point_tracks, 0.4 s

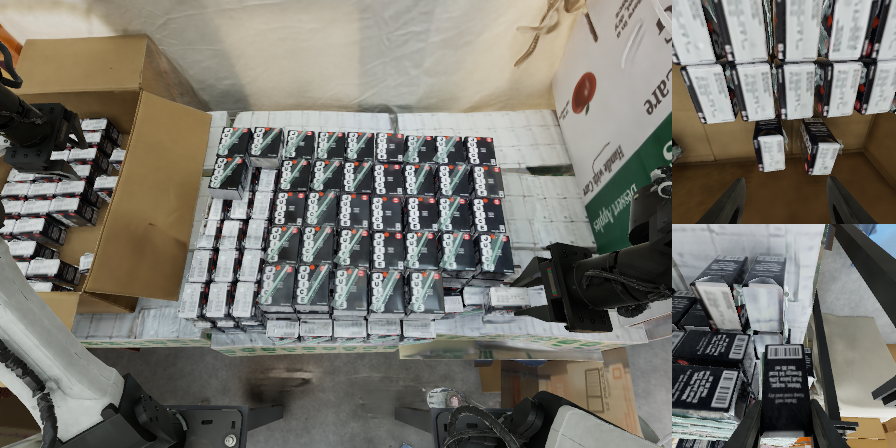R 257 104 496, -39 36 85, -1 92 -39, 33. L -449 -109 619, 4 32 95, 0 -95 32, 58. Camera 631, -1 -43 -90
0: (612.3, 279.8, 0.395)
1: (518.1, 280.3, 0.507)
2: (525.5, 318.9, 0.486)
10: (14.0, 118.9, 0.506)
11: (81.1, 141.0, 0.632)
12: (70.5, 181.0, 0.607)

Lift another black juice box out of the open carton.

0: (606.2, 292.2, 0.395)
1: (510.5, 296.2, 0.502)
2: (517.7, 330.8, 0.481)
10: (16.7, 126.8, 0.512)
11: (85.4, 149.8, 0.637)
12: (74.7, 189.0, 0.609)
